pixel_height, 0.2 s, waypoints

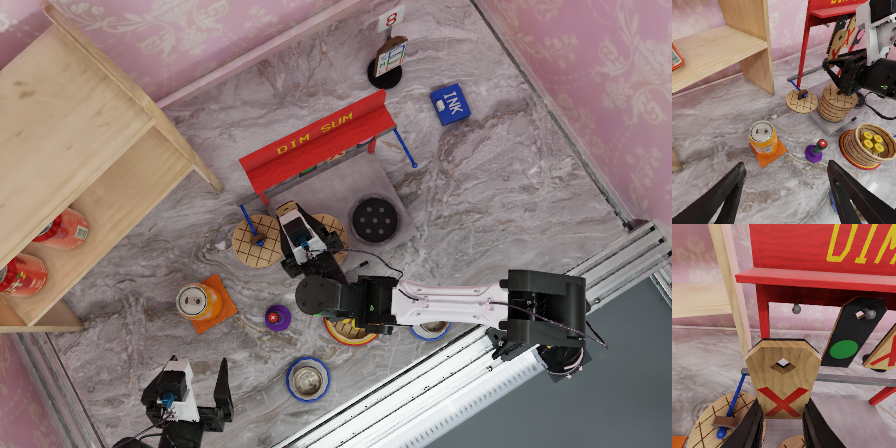R -77 945 185, -48 23 85, 86 -5 50, 33. L -211 902 -58, 6 48 88, 100 -3 -5, 76. Camera 1144, 0 98 18, 100 0 0

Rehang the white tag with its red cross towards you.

R288205208500505506488 L196372240497497503501
